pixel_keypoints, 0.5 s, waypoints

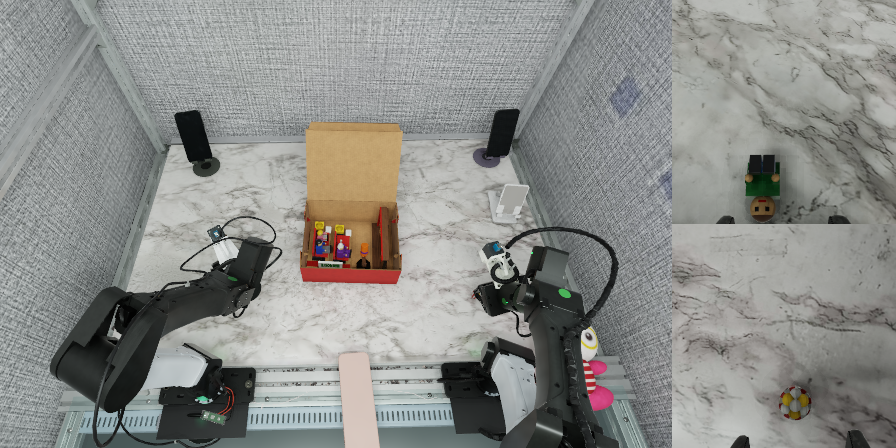R 348 155 837, -13 7 99, 96 -24 15, 41. L -264 84 905, -44 -26 86, 84 -47 28, 42. Camera 856, 0 -55 -84

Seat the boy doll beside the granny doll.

R682610500636606500662595501 L404581507404543506379564501
